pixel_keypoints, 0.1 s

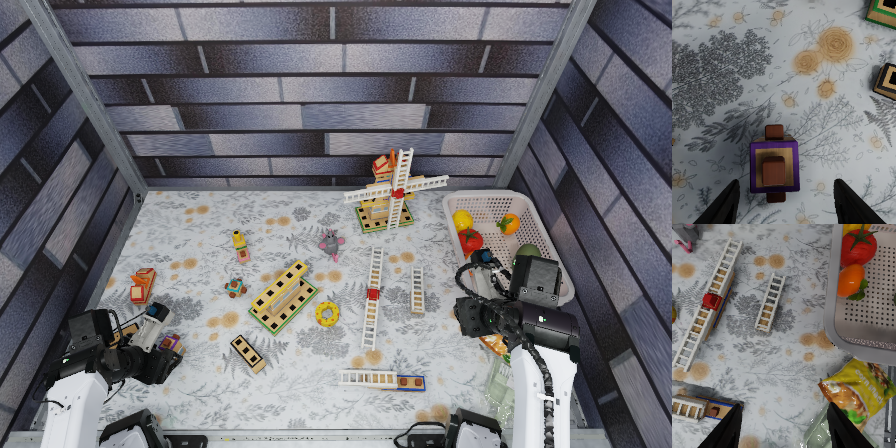R 266 165 730, -10 9 99, 98 -13 11, 58. L -377 284 817, 20 18 96, 93 27 -25, 66. Camera 874, 0 -64 -77

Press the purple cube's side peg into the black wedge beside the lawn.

R668639500615630500654621500 L292706516345701517315683512
